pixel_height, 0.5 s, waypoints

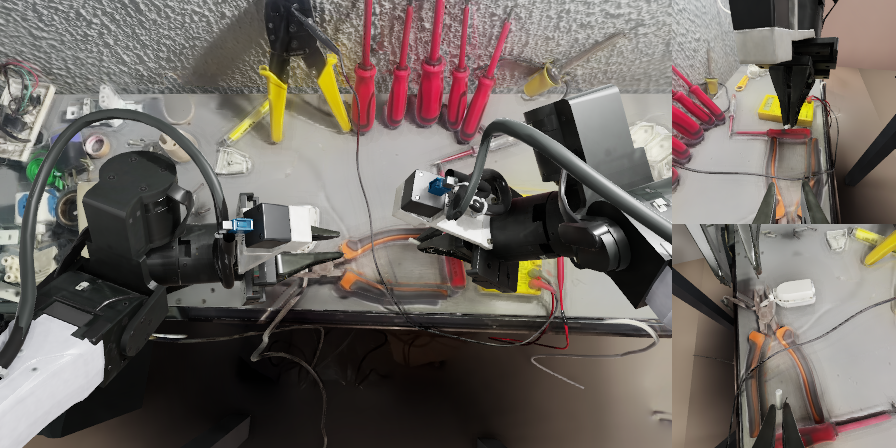R 73 506 87, -67 74 3, 19 13 97, 3. L -33 474 80, 95 31 10, 11 -2 -99, 16. Camera 609, -5 98 21, 100 5 0

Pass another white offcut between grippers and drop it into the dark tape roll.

R384246124510480517497 L329246135500500500501
